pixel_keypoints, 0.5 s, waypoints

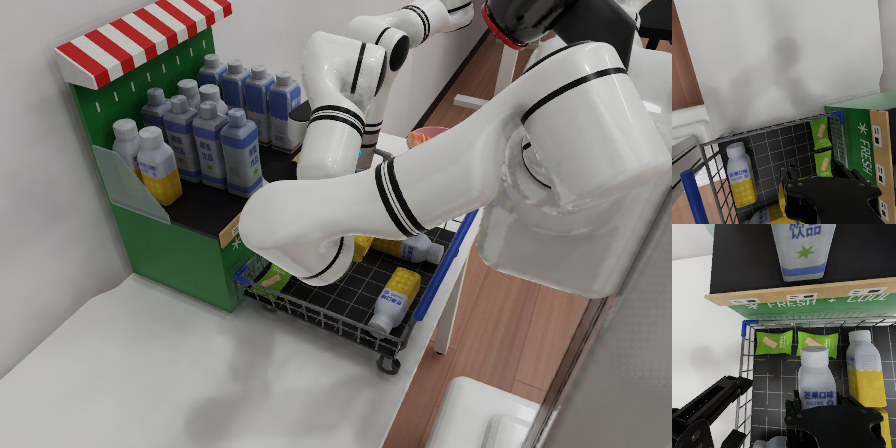R 5 12 948, -16 80 58, 39 -49 78, 47. L -34 25 851, -15 61 78, -76 -57 30, 61. Camera 783, 0 -76 -65

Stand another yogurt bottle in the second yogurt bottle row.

R533389524492465535496456500 L516443547485501538537511565
